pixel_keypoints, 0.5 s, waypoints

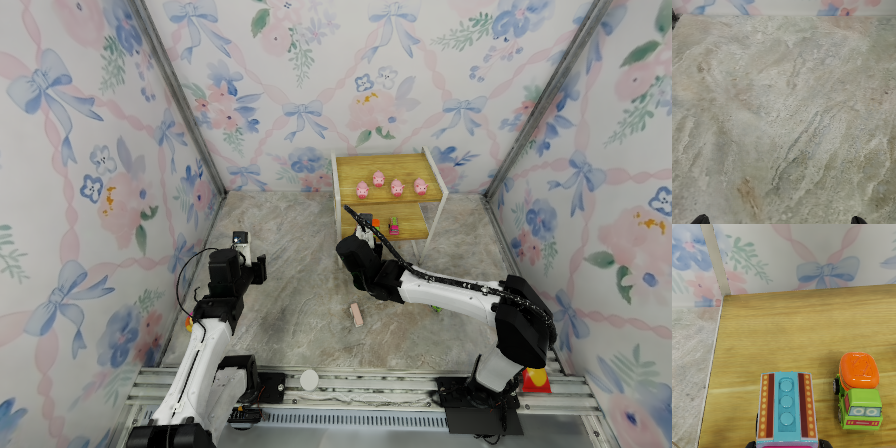R 70 34 805, 1 -52 86, 100 3 1, 28. L -242 98 809, 2 -36 93, 100 1 -2, 63. Camera 869, -1 -63 -78

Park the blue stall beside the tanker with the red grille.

R526551562516515555529515554 L403584500432551500402550500
